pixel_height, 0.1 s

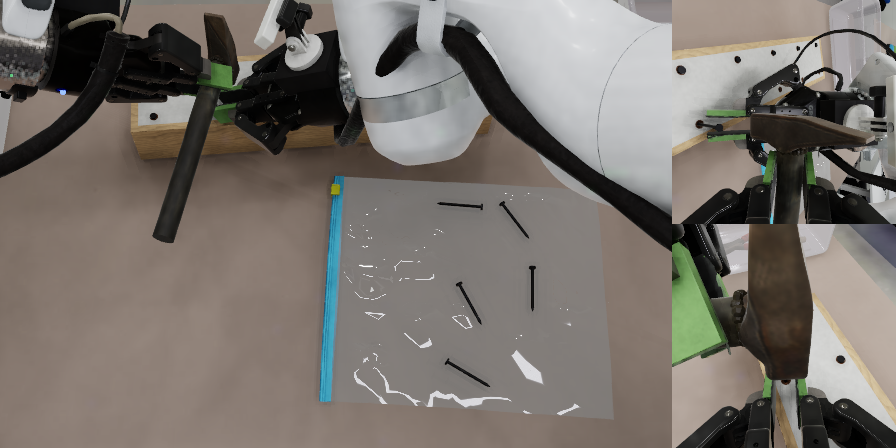R -115 779 534, -84 50 19, 22 0 97, 18. L -118 693 502, 82 54 17, 57 -81 -16, 23. Camera 854, 0 89 45, 100 0 0

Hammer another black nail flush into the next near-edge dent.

R235102085500500500501 L213082161500500500477
